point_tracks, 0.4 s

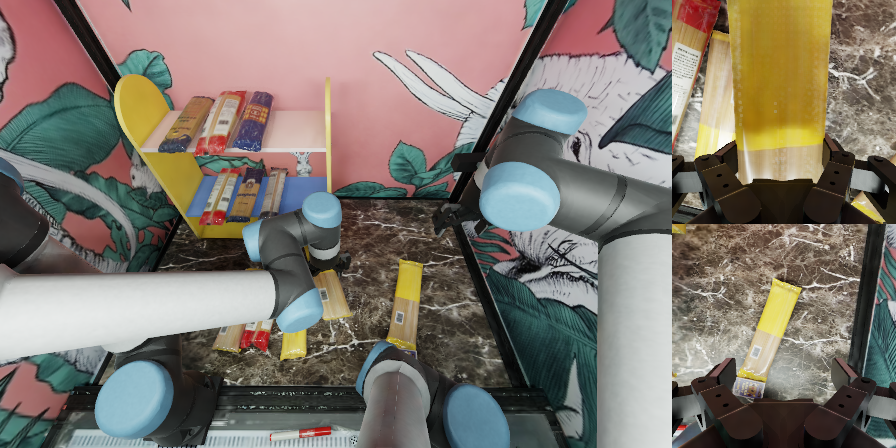R 273 16 568, -2 57 82, 100 -5 6, 84. L -30 150 718, -1 63 78, 95 -22 20, 62. Camera 798, 1 -63 -77
0: (485.6, 195.9, 0.469)
1: (435.6, 232.6, 0.565)
2: (480.9, 229.9, 0.571)
10: (324.5, 254.1, 0.625)
11: (339.3, 273.3, 0.726)
12: (311.1, 281.0, 0.710)

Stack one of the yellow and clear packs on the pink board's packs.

0: (485.6, 195.8, 0.469)
1: (435.6, 232.5, 0.565)
2: (480.9, 229.9, 0.572)
10: (293.6, 196.1, 0.525)
11: (308.4, 230.0, 0.621)
12: (290.7, 232.2, 0.617)
